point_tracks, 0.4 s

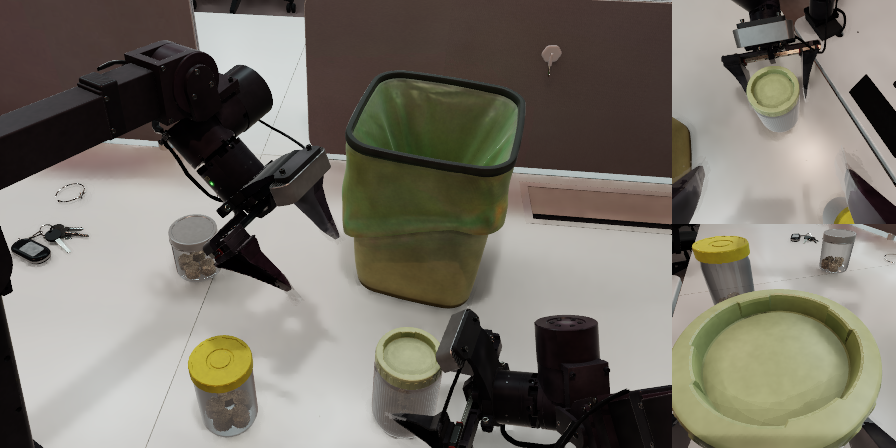R 94 193 740, -86 4 51, 41 -56 72, 88. L -32 34 685, 65 74 17, -52 60 -61, 88. Camera 701, 0 -77 -64
0: (519.3, 399.5, 0.678)
1: (400.9, 425.3, 0.701)
2: (430.0, 355.7, 0.779)
10: (231.7, 171.4, 0.665)
11: (277.7, 287.7, 0.652)
12: (332.7, 225.0, 0.718)

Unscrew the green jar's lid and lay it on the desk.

0: (510.1, 396.2, 0.686)
1: (398.1, 408.3, 0.722)
2: (420.0, 360.1, 0.776)
10: (231.6, 171.6, 0.664)
11: (277.9, 287.8, 0.652)
12: (332.7, 225.0, 0.718)
